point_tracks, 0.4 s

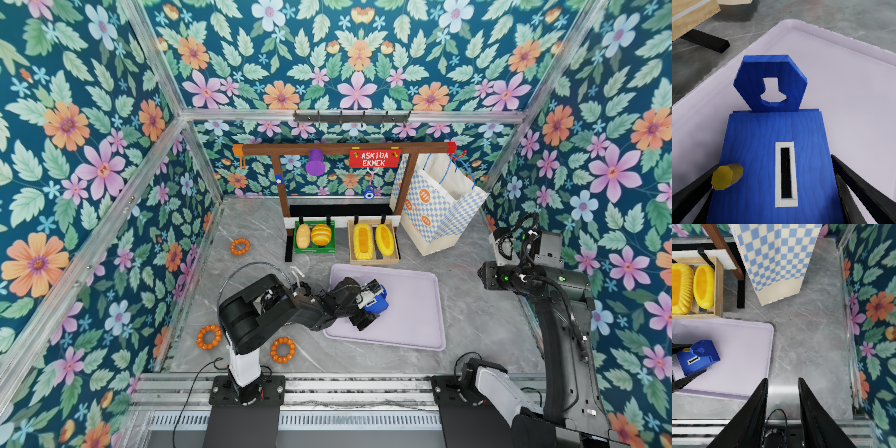R 399 130 730, -2 8 100, 100 1 2, 33. L 106 264 911, 67 13 73, 46 69 -55, 92. Camera 901, 1 -63 -78
0: (518.3, 278.3, 0.610)
1: (477.6, 273.2, 0.729)
2: (497.7, 273.3, 0.730)
10: (344.7, 307.3, 0.824)
11: (377.6, 319.2, 0.881)
12: (359.6, 290.1, 0.942)

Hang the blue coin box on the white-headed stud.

0: (518.3, 278.2, 0.610)
1: (477.8, 273.0, 0.730)
2: (497.6, 273.1, 0.730)
10: (344.8, 307.4, 0.825)
11: (376.9, 317.4, 0.885)
12: (359.7, 291.1, 0.942)
